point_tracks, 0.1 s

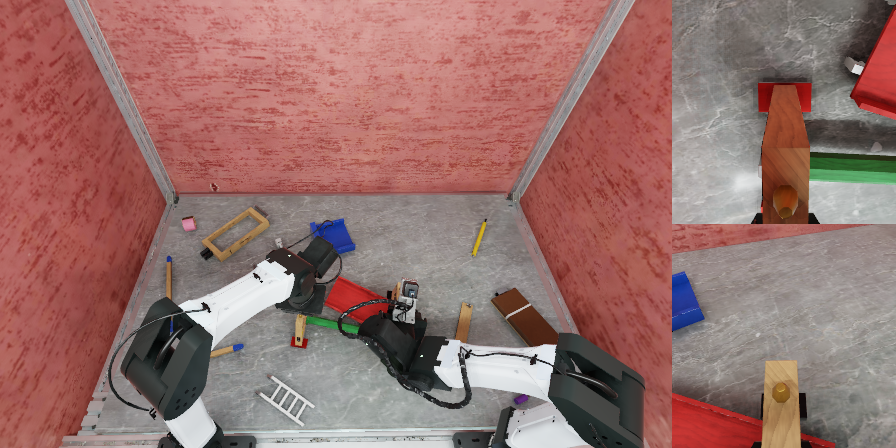R 147 185 834, 13 -44 89, 99 16 -6, 16. L -78 196 854, -2 44 90, 99 14 -5, 16. Camera 885, 1 -64 -77
0: (400.9, 340.9, 0.727)
1: (391.5, 302.0, 0.835)
2: (406.8, 304.7, 0.833)
10: (299.8, 292.1, 0.747)
11: (310.6, 306.9, 0.853)
12: (295.9, 304.6, 0.855)

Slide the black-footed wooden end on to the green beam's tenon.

0: (399.6, 352.4, 0.727)
1: (391.7, 316.8, 0.840)
2: (400.2, 317.8, 0.838)
10: (298.6, 291.0, 0.748)
11: (308.1, 305.0, 0.856)
12: (299.9, 304.2, 0.857)
